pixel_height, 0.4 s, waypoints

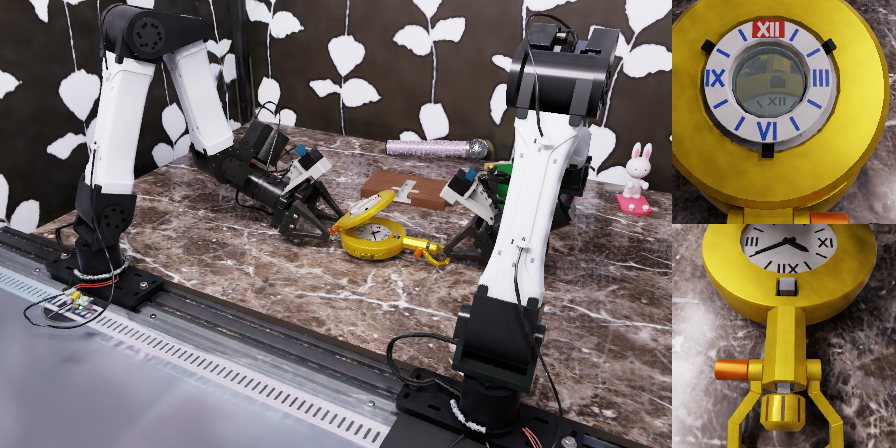R 184 502 825, -75 58 31, 39 1 92, 0. L -14 493 901, 86 36 -37, -39 -1 -92, 63. Camera 527, -1 48 88, 100 1 0

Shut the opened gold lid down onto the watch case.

R457243042500501500500 L332224035501499499501
